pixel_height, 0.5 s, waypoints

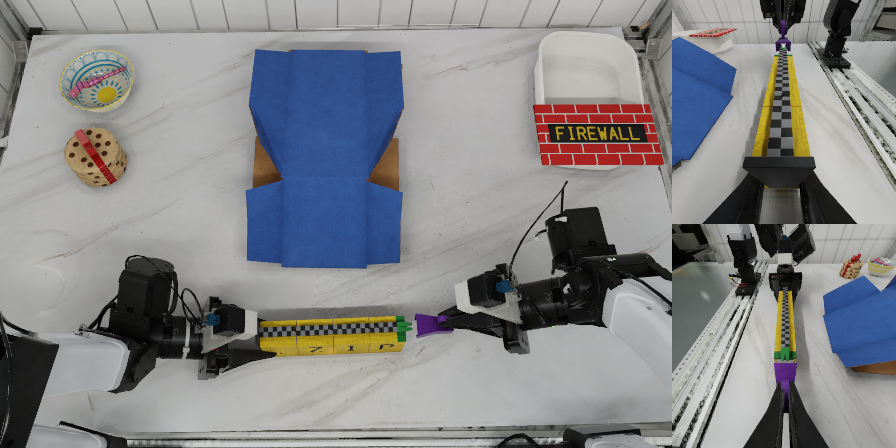R 146 739 191, -88 47 -4, -4 1 100, 7. L -98 817 180, 93 37 4, 4 0 -100, 35. Camera 846, 0 91 40, 100 0 0

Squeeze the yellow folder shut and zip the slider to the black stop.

R442321106501500500493 L267341030500500501465
